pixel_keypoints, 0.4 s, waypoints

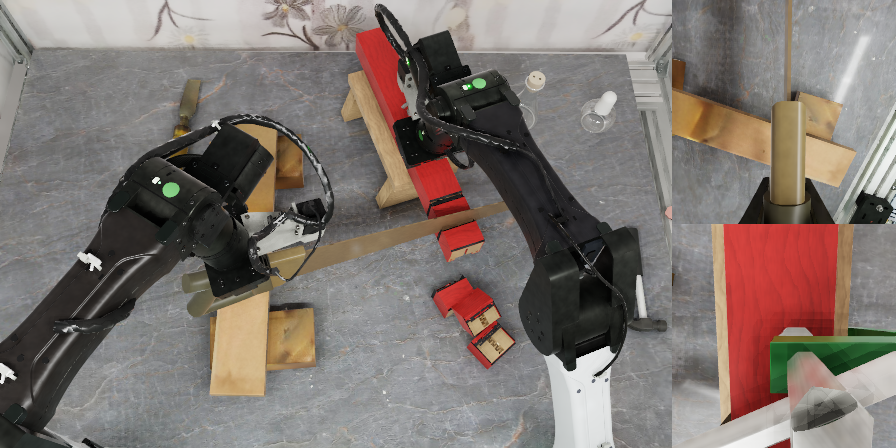R 128 -116 958, -10 9 99, 95 -30 12, 50. L -101 56 801, 23 34 91, 33 86 -40, 24. Camera 958, -1 -40 -92

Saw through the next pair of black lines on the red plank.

R604360508575392509593384504 L487491549514544550507525537
